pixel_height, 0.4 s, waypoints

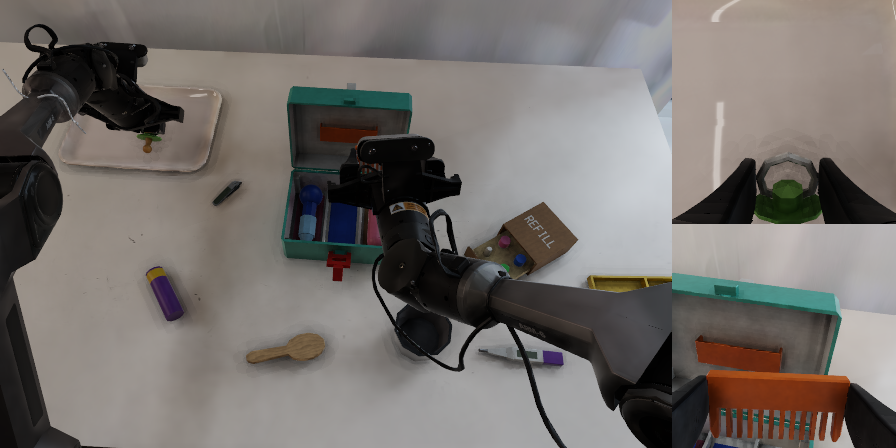R 70 527 407, -6 35 94, 100 0 7, 79. L -317 641 563, 3 92 39, 100 0 -9, 35. Camera 693, 0 87 50, 100 -1 0

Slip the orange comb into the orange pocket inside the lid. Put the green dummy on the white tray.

R362144171512513504459 L152131033501499500465
